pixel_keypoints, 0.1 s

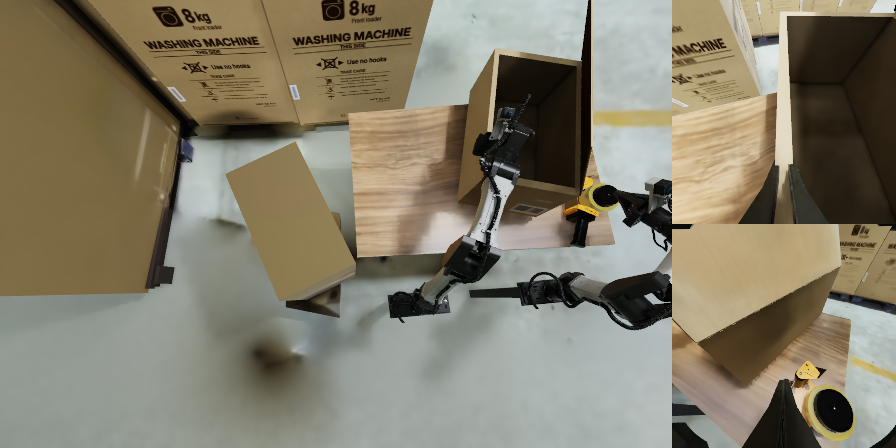R 836 -88 955, -43 -66 62, 87 -49 8, 0. L 478 -275 1014, 18 -60 78, 98 19 -8, 8. Camera 1193, -5 -22 -97

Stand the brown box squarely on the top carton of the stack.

L663390475660361469654360469
